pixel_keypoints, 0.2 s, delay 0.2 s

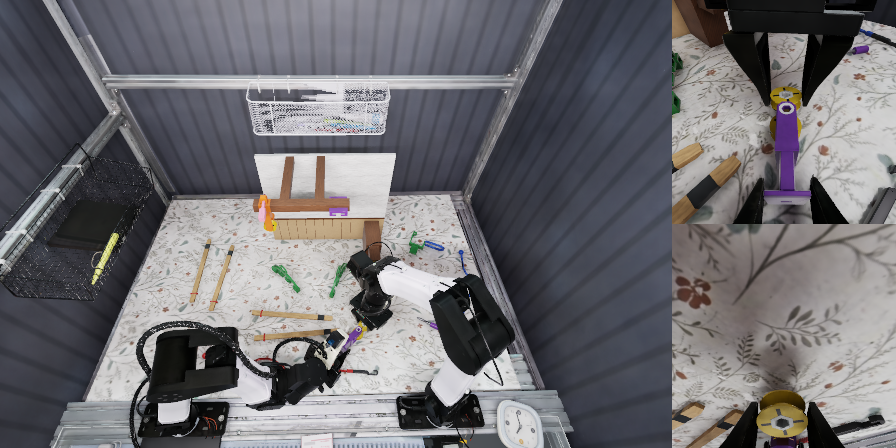R 80 280 879, -13 71 69, 70 56 -45, 32. L 16 333 841, 63 -22 74, 71 54 -45, 29. Camera 891, 0 -64 -77

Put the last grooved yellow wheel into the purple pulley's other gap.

R537615501526646493530654509 L475723500511693502500677498
